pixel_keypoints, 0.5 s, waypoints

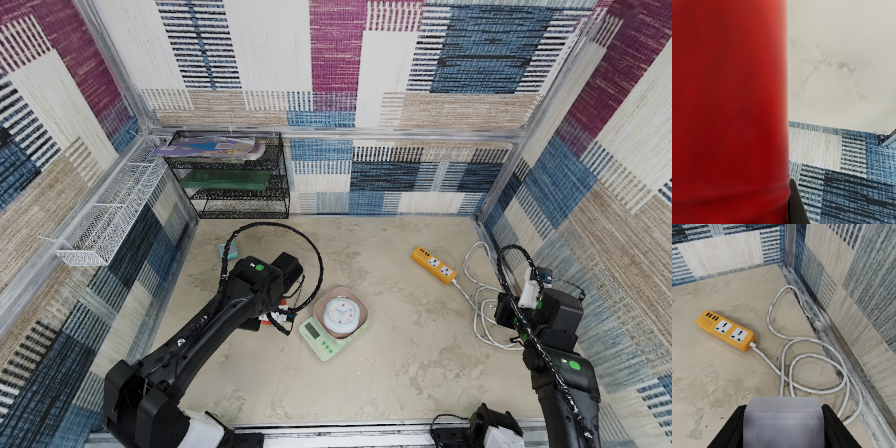R 428 183 707, 25 -22 94, 95 25 -20, 49. L -237 209 708, -56 36 74, -10 86 -49, 8. Camera 872, 2 -67 -74

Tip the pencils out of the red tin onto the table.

R694653500670611495682615506 L434611469436627507434614496
